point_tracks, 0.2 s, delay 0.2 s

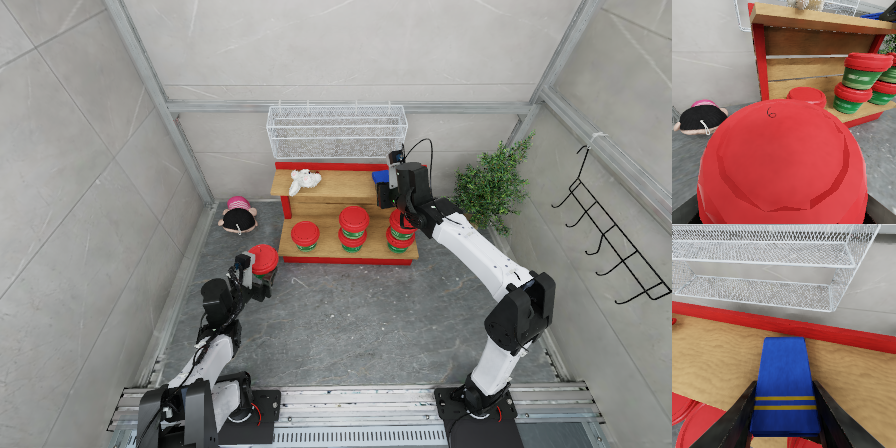R 148 -111 835, -20 -40 90, 98 -17 14, 52. L -212 125 832, 37 -58 72, 93 28 -25, 77. Camera 879, 0 -64 -77
0: (403.6, 199.1, 0.727)
1: (374.9, 187.9, 0.830)
2: (398.2, 184.2, 0.840)
10: (237.6, 298.4, 0.745)
11: (277.7, 272.1, 0.820)
12: (249.0, 261.5, 0.844)

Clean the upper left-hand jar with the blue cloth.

0: (405.5, 202.4, 0.720)
1: (373.0, 192.9, 0.825)
2: (406.1, 188.2, 0.837)
10: (237.2, 297.7, 0.748)
11: (270.4, 269.0, 0.829)
12: (253.9, 263.2, 0.842)
